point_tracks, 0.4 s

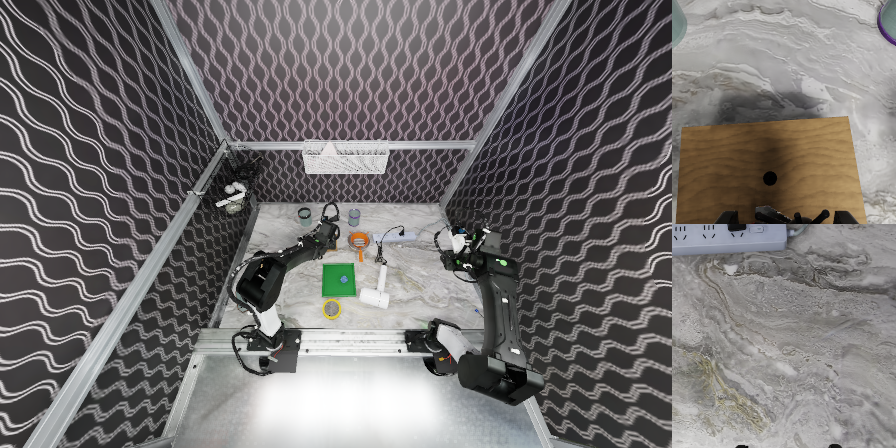R 417 127 740, 2 7 100, 100 -1 -2, 36. L -45 72 952, 6 -8 99, 100 1 -6, 45. Camera 887, -1 -63 -78
0: (468.5, 262.0, 0.620)
1: (440.1, 258.1, 0.740)
2: (455.1, 258.1, 0.739)
10: (323.4, 243.5, 0.832)
11: (333.3, 239.2, 0.950)
12: (319.8, 239.0, 0.954)

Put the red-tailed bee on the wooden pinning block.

0: (468.6, 261.9, 0.620)
1: (440.1, 258.1, 0.740)
2: (455.2, 258.1, 0.740)
10: (323.2, 245.8, 0.857)
11: (331.0, 241.7, 0.977)
12: (317.9, 242.0, 0.976)
